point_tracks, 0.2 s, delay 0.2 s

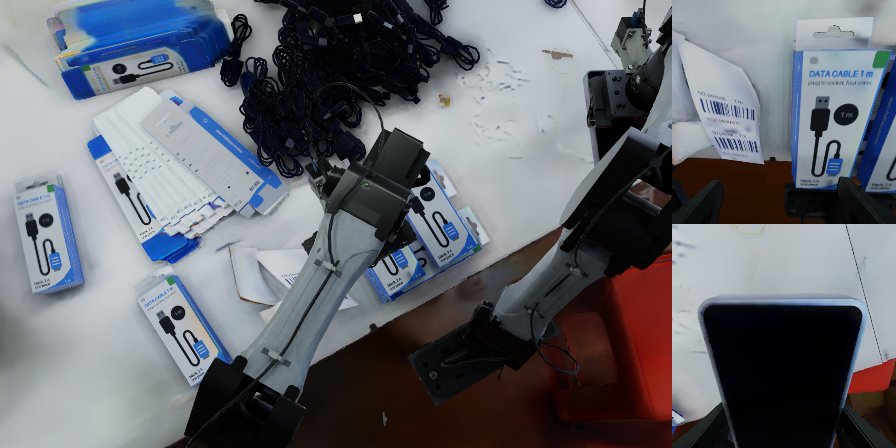R 398 -148 1025, -4 26 96, 100 -3 5, 75. L 28 37 963, -2 25 97, 86 -49 14, 81. Camera 1078, 0 -20 -98
0: (658.7, 80.9, 0.909)
1: (585.7, 120.1, 1.022)
2: (651.6, 118.2, 1.027)
10: (362.2, 230.3, 0.847)
11: (389.5, 233.0, 0.971)
12: (323.9, 270.7, 0.956)

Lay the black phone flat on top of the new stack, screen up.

0: (570.5, 122.8, 0.861)
1: (509.5, 140.7, 0.982)
2: (573.0, 167.0, 0.975)
10: (256.9, 286.7, 0.802)
11: (301.9, 279.5, 0.924)
12: (231.2, 319.4, 0.913)
